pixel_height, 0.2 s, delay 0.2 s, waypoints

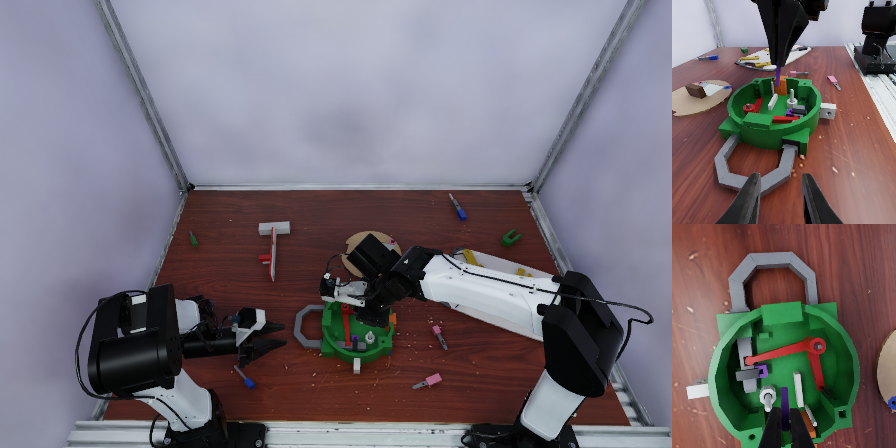R 37 744 393, -35 92 16, 17 -11 98, 5. L -137 775 353, 95 23 20, 20 4 -98, 32. Camera 862, -1 75 66, 100 2 0

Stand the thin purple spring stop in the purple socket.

R357326088486490488495 L278346081494494500501
